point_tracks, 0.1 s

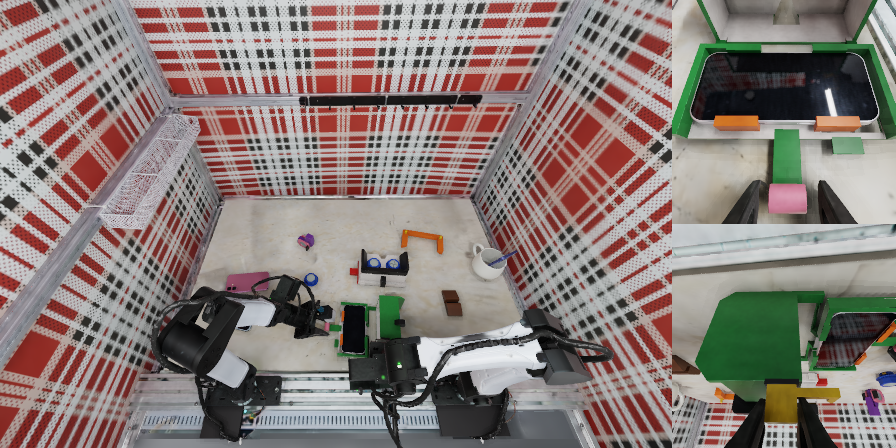R 135 326 719, 5 16 99, -100 -5 6, 20. L -31 322 856, 78 44 45, -8 77 -63, 42. Camera 885, 0 -63 -77
0: (394.6, 363.1, 0.601)
1: (394.7, 348.1, 0.718)
2: (379.6, 347.0, 0.721)
10: (293.5, 315.4, 0.802)
11: (325.0, 336.9, 0.836)
12: (326.9, 316.8, 0.875)

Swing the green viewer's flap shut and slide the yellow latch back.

0: (394.6, 363.1, 0.601)
1: (392.1, 348.0, 0.719)
2: (382.0, 347.2, 0.720)
10: (293.6, 315.4, 0.802)
11: (325.0, 336.6, 0.837)
12: (326.9, 316.8, 0.875)
